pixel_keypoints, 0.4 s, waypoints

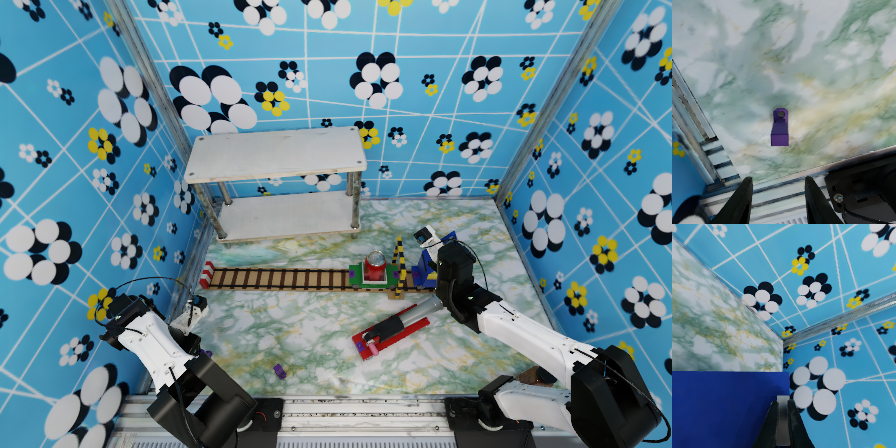R 316 48 825, 33 -56 76, 55 -54 -64, 9. L -366 314 763, 5 53 85, 94 26 -21, 40. Camera 894, -1 -64 -77

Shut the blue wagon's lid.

R634576523618538528626535544 L330672500364692501346682499
